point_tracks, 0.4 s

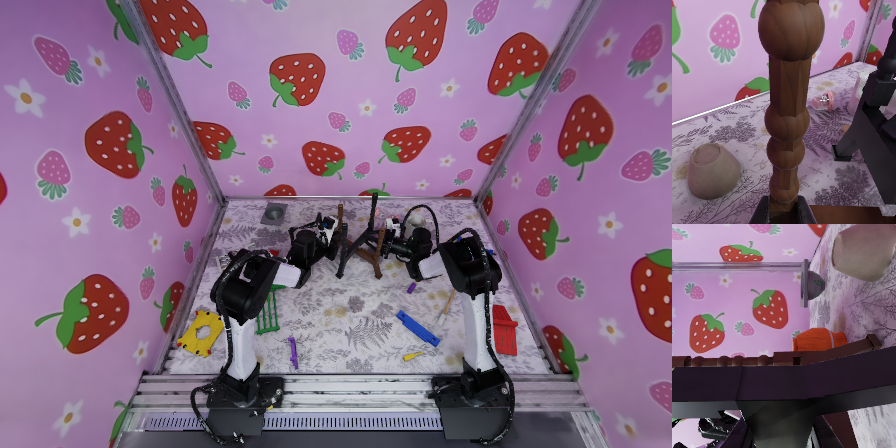R 111 46 957, -92 -29 25, 0 64 77, 32. L 7 38 960, 61 -44 66, 78 48 -40, 16. Camera 882, -1 -64 -77
0: (401.1, 247.9, 0.927)
1: (368.2, 232.6, 0.937)
2: (366.9, 241.6, 0.977)
10: (315.5, 252.2, 0.881)
11: (341.9, 237.4, 0.953)
12: (333.9, 232.3, 0.967)

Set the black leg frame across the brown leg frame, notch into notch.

0: (401.3, 247.5, 0.928)
1: (368.0, 235.1, 0.950)
2: (367.5, 238.5, 0.966)
10: (315.6, 252.1, 0.880)
11: (340.2, 236.2, 0.956)
12: (335.7, 233.4, 0.964)
